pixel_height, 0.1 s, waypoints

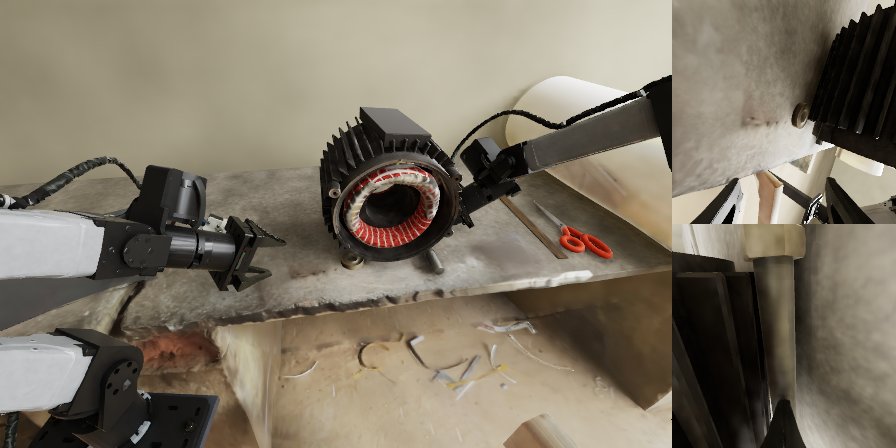R 192 404 543, -83 55 -6, 55 84 3, 0. L -121 348 379, 64 59 48, 47 -81 36, 60. Camera 417, -2 59 81, 100 3 0

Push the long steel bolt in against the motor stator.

R423229003499498497500 L272258070499500501501
